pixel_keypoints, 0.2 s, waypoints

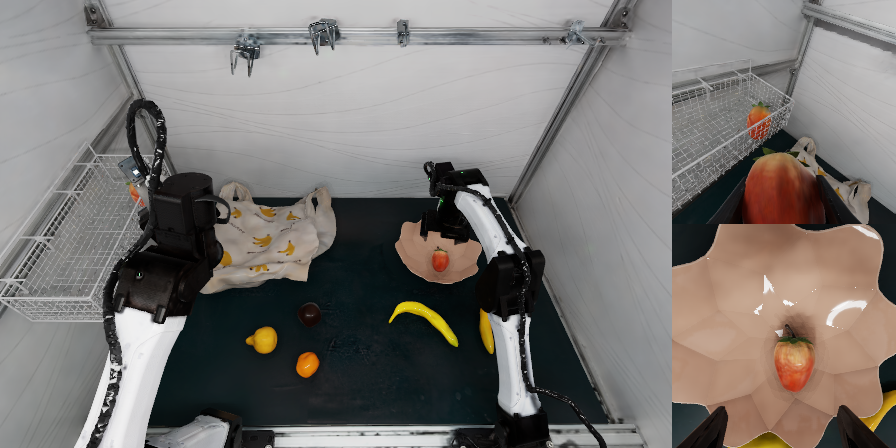R 293 42 988, 8 55 83, 97 13 -18, 77. L -283 -47 602, -55 -47 69, 78 -59 21, 46. Camera 902, 1 -65 -76

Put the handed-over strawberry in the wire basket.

R615487493591524492625529490 L355511518350450517320480515
